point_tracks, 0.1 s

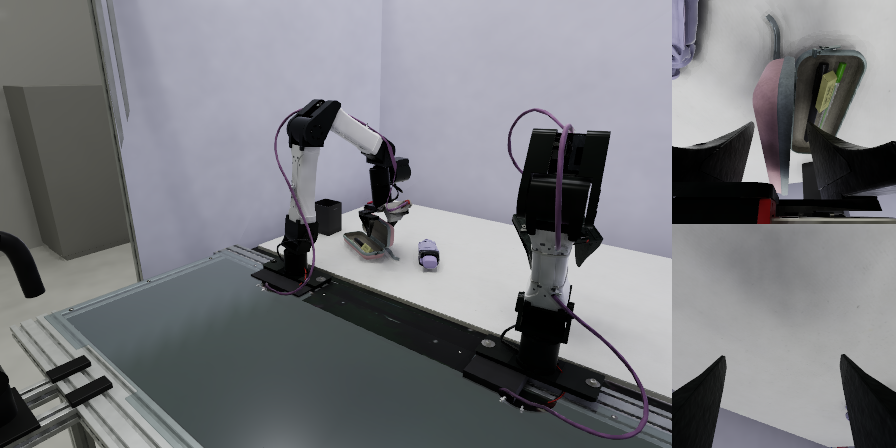R 464 80 895, 11 69 71, -99 13 2, 93. L 135 23 1279, 12 97 19, -93 18 -32, 66. Camera 511, 0 -94 -34
0: (570.8, 222.7, 0.809)
1: (580.9, 258.4, 0.893)
2: (527.7, 265.1, 0.896)
10: (376.2, 192.6, 1.256)
11: (367.5, 234.2, 1.266)
12: (392.9, 228.9, 1.293)

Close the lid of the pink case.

0: (570.9, 222.6, 0.809)
1: (580.9, 258.4, 0.893)
2: (527.7, 265.0, 0.896)
10: (376.1, 197.4, 1.261)
11: (368.0, 239.0, 1.271)
12: (393.3, 233.2, 1.298)
